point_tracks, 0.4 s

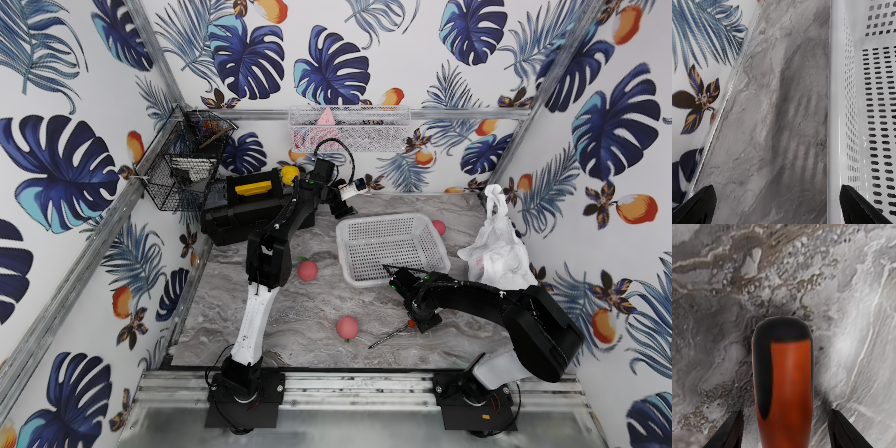R 266 294 872, 22 53 82, 43 70 -57, 53. L 55 -76 992, 65 13 75, 23 90 -36, 80. Camera 878, 0 -64 -77
0: (422.6, 307.3, 0.774)
1: (414.4, 307.9, 0.893)
2: (428.5, 328.8, 0.852)
10: (328.7, 195.6, 0.902)
11: (355.0, 215.2, 0.974)
12: (348.0, 190.4, 1.009)

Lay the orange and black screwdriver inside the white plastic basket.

0: (422.2, 307.1, 0.778)
1: (416.3, 310.5, 0.891)
2: (427.1, 326.2, 0.859)
10: (328.7, 195.4, 0.901)
11: (355.0, 215.0, 0.973)
12: (348.0, 190.2, 1.009)
